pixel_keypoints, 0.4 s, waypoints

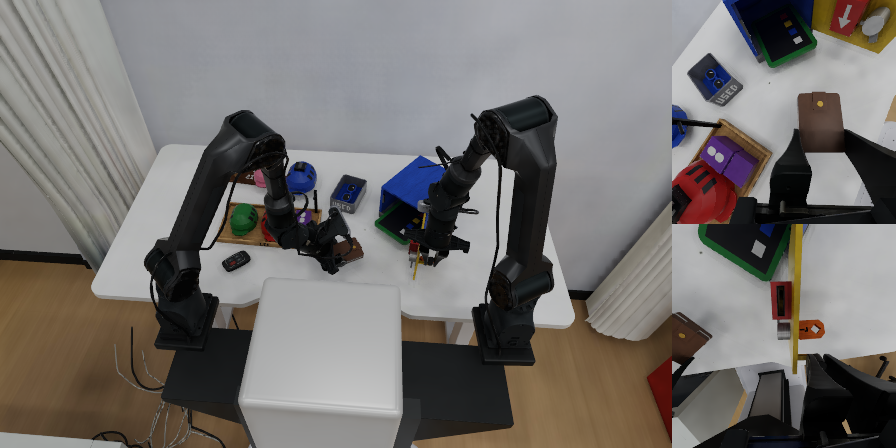R 223 84 1096, -1 66 75, 97 20 -16, 14. L 4 72 1160, 50 27 82, 39 78 -50, 56. Camera 983, 0 -67 -74

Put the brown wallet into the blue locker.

R603503500588551499601555500 L523479554549512556535486550
